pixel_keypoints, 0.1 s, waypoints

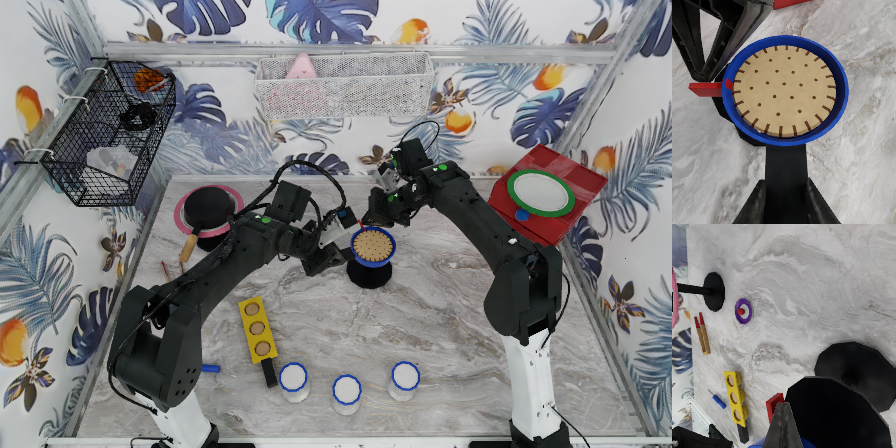R 69 -8 914, -59 33 73, 80 27 53, 0. L 4 69 851, 65 27 71, 36 71 -60, 28. Camera 874, 1 -62 -78

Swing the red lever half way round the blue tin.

R562469499519497493526500494 L464527499506549509503539489
